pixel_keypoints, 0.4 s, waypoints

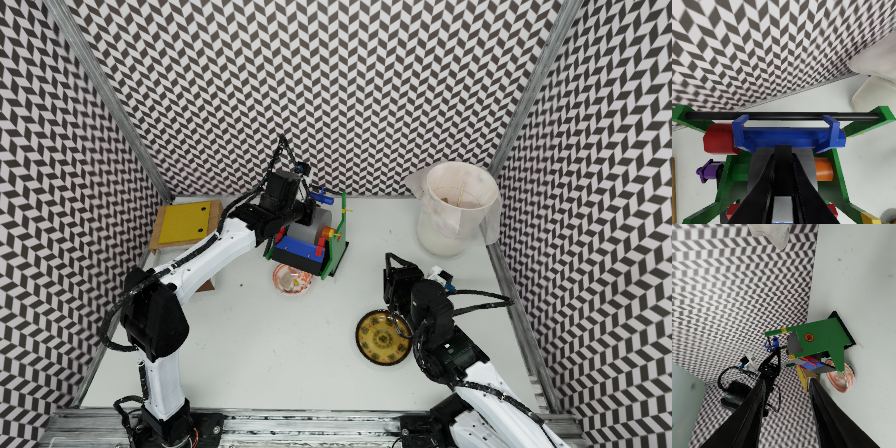R 121 94 744, -28 -57 77, -3 81 59, 45. L -75 -57 883, 32 -23 92, 92 28 -26, 16. Camera 887, -1 -63 -78

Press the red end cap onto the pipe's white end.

R577621500555547503551574497 L455477512478465512471462508
